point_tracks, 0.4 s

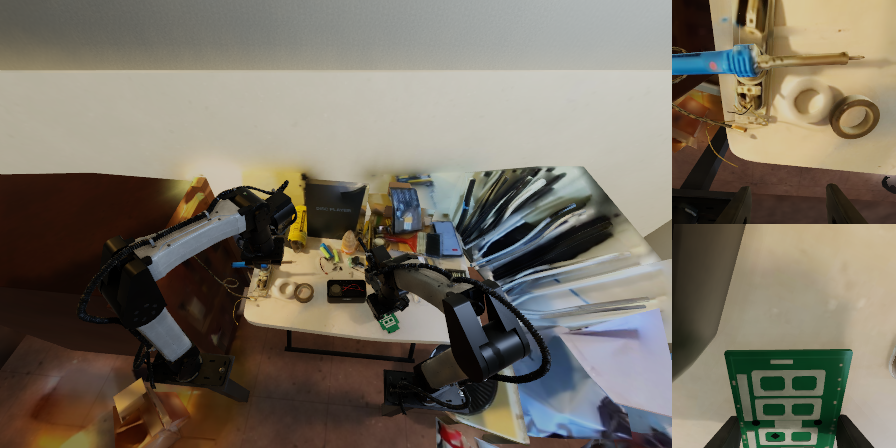R 144 263 831, -1 65 76, 91 -32 28, 55. L -188 114 770, -3 62 78, 100 0 4, 45. Camera 826, 2 -62 -79
0: (390.3, 293.2, 0.740)
1: (373.1, 316.9, 0.820)
2: (394.7, 306.6, 0.841)
10: (260.4, 240.4, 0.676)
11: (280.3, 265.2, 0.771)
12: (256.5, 265.3, 0.769)

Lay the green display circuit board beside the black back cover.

0: (390.3, 291.5, 0.741)
1: (372.7, 313.0, 0.826)
2: (393.0, 304.4, 0.844)
10: (260.3, 240.4, 0.676)
11: (280.1, 265.2, 0.771)
12: (256.5, 265.3, 0.769)
